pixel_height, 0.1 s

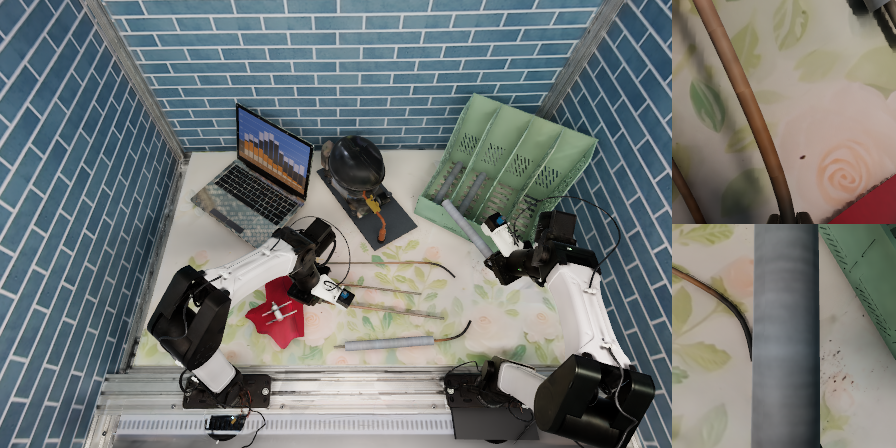R 363 791 362, -23 87 43, 88 1 47, 18. L -58 866 300, 21 97 -15, -49 -3 -87, 5. Camera 935, -1 86 51, 100 2 0

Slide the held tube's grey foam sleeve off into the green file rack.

R501263148500551500483 L327304021503493498495
